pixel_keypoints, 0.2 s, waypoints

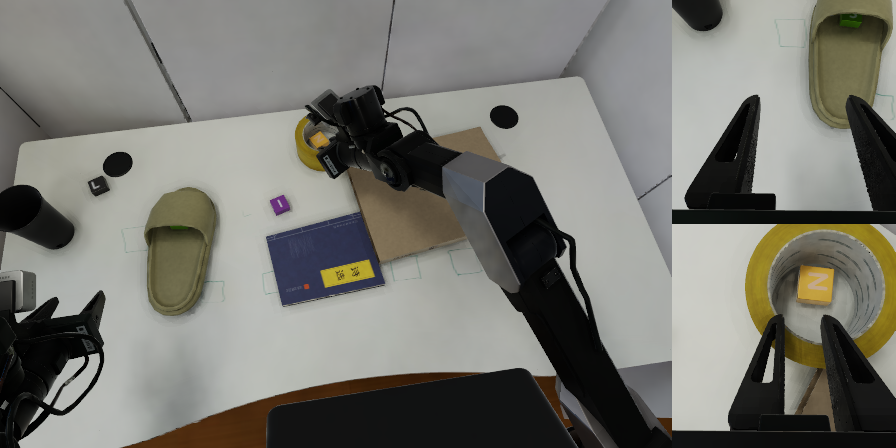R -14 -146 821, -47 -23 85, 73 -64 23, 27. L -347 105 586, -11 -45 89, 99 -14 6, 59. Camera 770, 0 -38 -92

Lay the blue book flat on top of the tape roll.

R521409456483426470491414464 L196717500273611500209624500
